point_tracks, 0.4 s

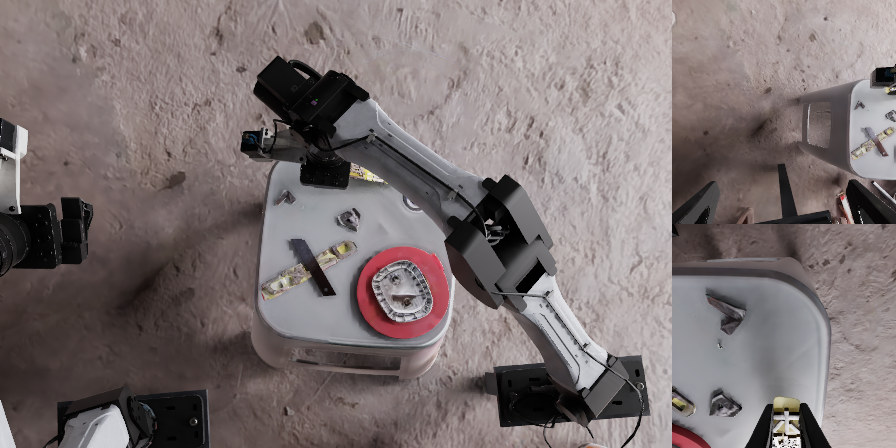R -12 -84 1051, -1 18 98, 11 -98 18, 20. L -320 -13 796, 7 -29 95, 100 2 -7, 92. Camera 1065, 0 -19 -98
0: (327.4, 141.1, 0.933)
1: (325.9, 179.1, 1.048)
2: (329.1, 152.4, 1.055)
10: (-14.0, 247.4, 0.682)
11: (94.1, 213.1, 0.792)
12: (-4.5, 211.5, 0.800)

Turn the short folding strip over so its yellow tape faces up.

0: (371.9, 150.7, 0.844)
1: (340.4, 190.0, 0.952)
2: (342.4, 164.0, 0.960)
10: (51.3, 276.6, 0.725)
11: (168.4, 239.8, 0.800)
12: (100.1, 204.3, 0.829)
